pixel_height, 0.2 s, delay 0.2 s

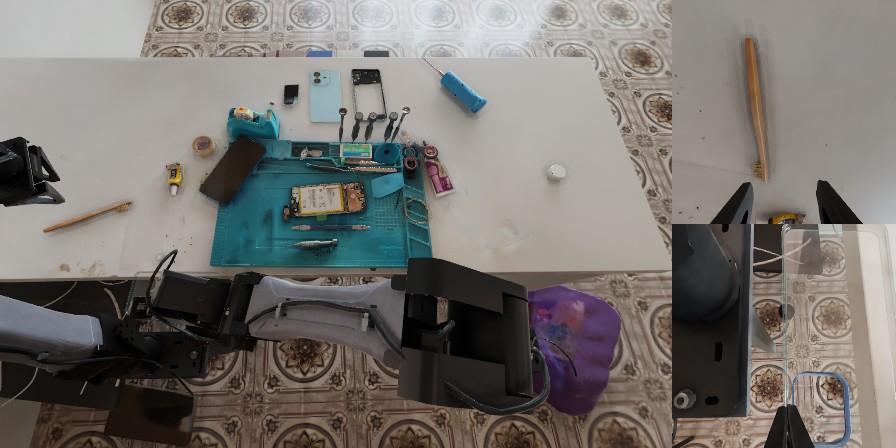R -234 575 34, -57 82 0, -1 0 100, 2. L -527 516 256, -3 100 8, -38 -8 92, 46. Camera 607, 1 94 34, 100 -1 0

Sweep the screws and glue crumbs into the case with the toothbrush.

R203313033500500500498 L060199076491499496501
